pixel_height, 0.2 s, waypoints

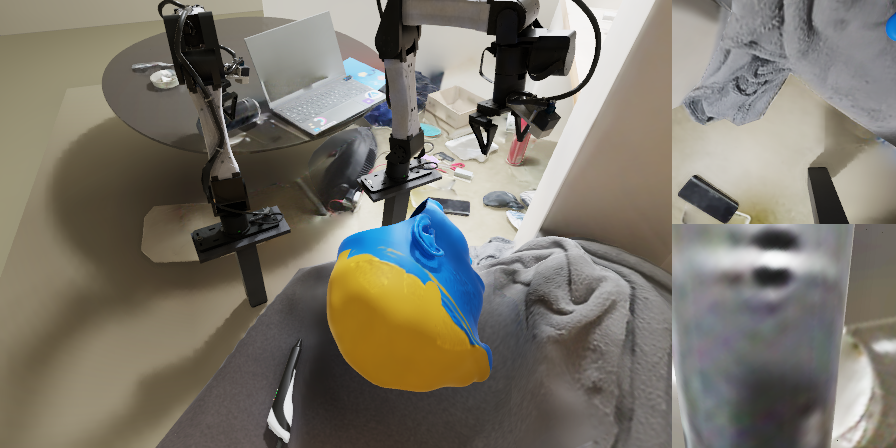R -322 589 1025, 15 99 4, 67 -7 -74, 91. L 353 484 713, 12 97 -22, -90 2 -43, 92. Camera 1007, 0 72 70, 100 0 0

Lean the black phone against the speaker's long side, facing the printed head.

R219100446508502502501 L495152464515510511500
